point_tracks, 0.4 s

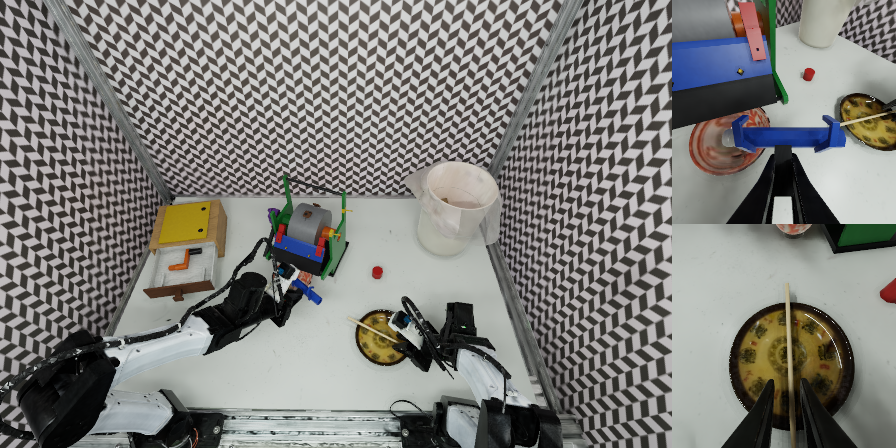R 163 306 845, -63 18 76, 48 -67 56, 26. L -105 187 854, 60 -8 80, 73 47 -50, 16. Camera 887, -1 -63 -78
0: (439.4, 347.4, 0.754)
1: (395.7, 350.5, 0.832)
2: (402.4, 334.8, 0.858)
10: (259.7, 309.1, 0.758)
11: (300.3, 299.7, 0.845)
12: (291.2, 291.8, 0.863)

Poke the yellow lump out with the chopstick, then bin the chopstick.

0: (437.0, 346.9, 0.763)
1: (394.8, 349.4, 0.844)
2: (401.8, 334.0, 0.869)
10: (259.7, 309.1, 0.758)
11: (298.3, 297.9, 0.849)
12: (293.2, 293.5, 0.859)
